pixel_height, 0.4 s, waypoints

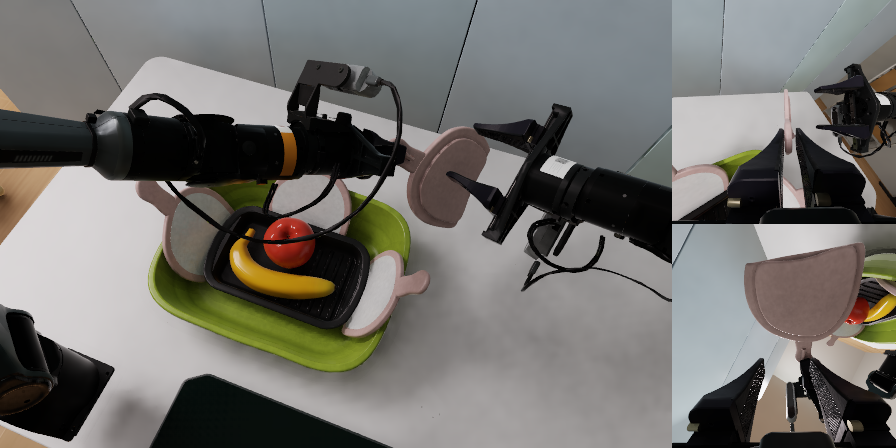R 163 446 334, -70 32 63, -47 45 -76, 58. L 68 455 346, 84 46 30, 53 -53 -66, 12. Camera 700, 0 88 47, 100 0 0

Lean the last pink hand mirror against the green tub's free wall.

R495142279507504496501 L364162271530509524488
